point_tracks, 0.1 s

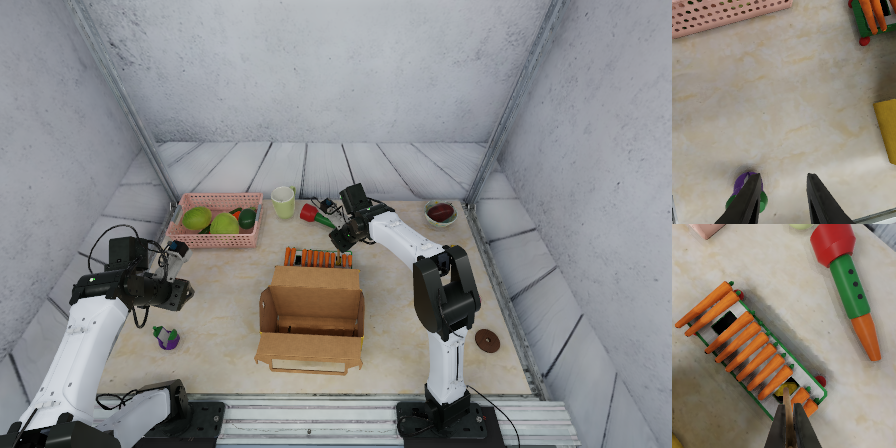R 4 47 937, -39 26 89, 71 -53 46, 6. L -371 165 768, 12 22 97, 97 19 -17, 34. Camera 875, 1 -66 -75
0: (355.1, 230.0, 0.830)
1: (334.2, 242.2, 0.930)
2: (340.5, 237.3, 0.943)
10: (149.4, 291.2, 0.652)
11: (193.6, 294.5, 0.763)
12: (173.9, 289.4, 0.772)

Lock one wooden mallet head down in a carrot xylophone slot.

0: (349.7, 234.4, 0.821)
1: (334.8, 241.8, 0.932)
2: (340.9, 239.6, 0.938)
10: (149.5, 291.3, 0.652)
11: (193.8, 294.5, 0.763)
12: (173.7, 289.3, 0.772)
